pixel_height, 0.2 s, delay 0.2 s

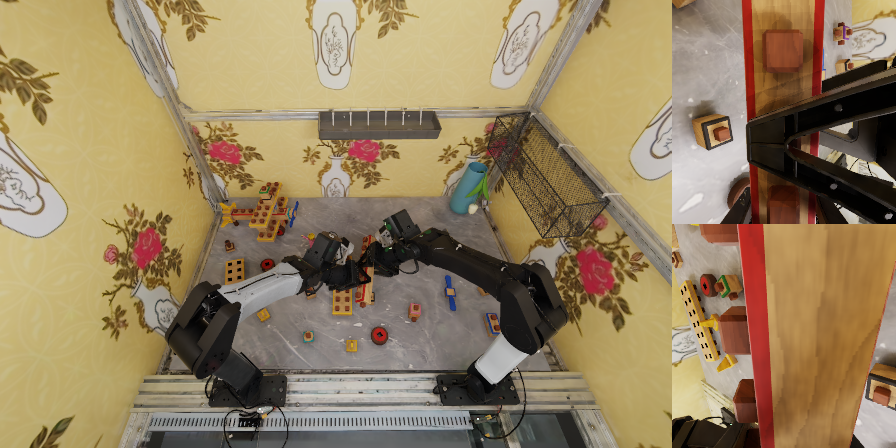R 79 729 446, -64 76 14, 75 65 -11, 43. L 67 729 399, 76 63 14, 64 -75 -14, 32. Camera 882, -1 76 65, 100 2 0

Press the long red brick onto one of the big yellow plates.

R366267153500500500458 L362281151500499500468
